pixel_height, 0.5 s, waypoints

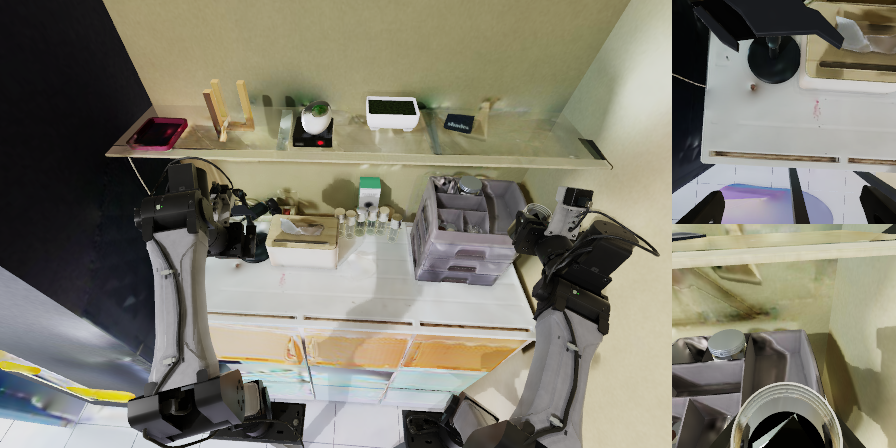R 418 458 418, 15 20 97, 99 3 -16, 49. L -225 520 382, 1 90 44, 100 -2 3, 92. Camera 774, 0 75 66, 100 -1 0

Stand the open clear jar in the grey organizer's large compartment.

R524197316504499497489 L231248254500500500499
